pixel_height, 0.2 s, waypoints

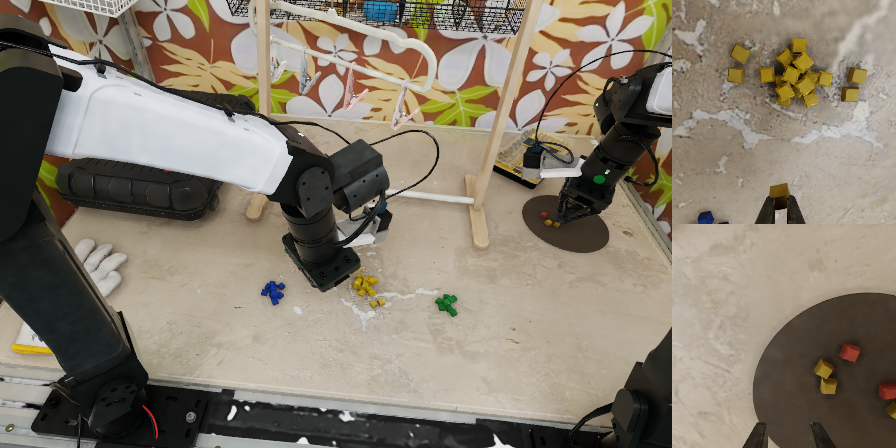R 424 480 516, -9 99 9, 56 -3 83, 23. L 3 484 361, 16 98 13, 57 2 -82, 8. Camera 539, 2 71 71, 100 -3 0

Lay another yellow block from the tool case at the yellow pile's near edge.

R569209060498505501501 L351281058501515495494
